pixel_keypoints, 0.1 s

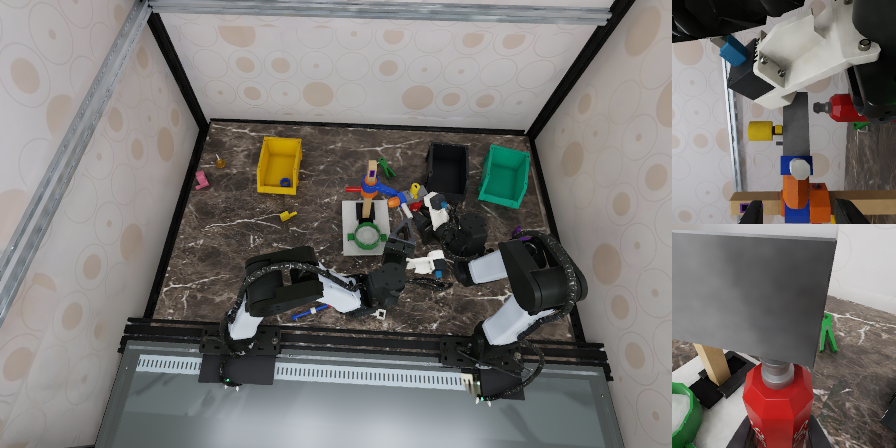R 220 -37 1003, -58 -58 57, 80 -53 28, 27. L 168 8 888, 31 -84 44, -1 46 89, 42. Camera 978, 0 -47 -89

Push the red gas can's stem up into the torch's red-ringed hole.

R611518498576483503580477496 L558564507567509510572489503
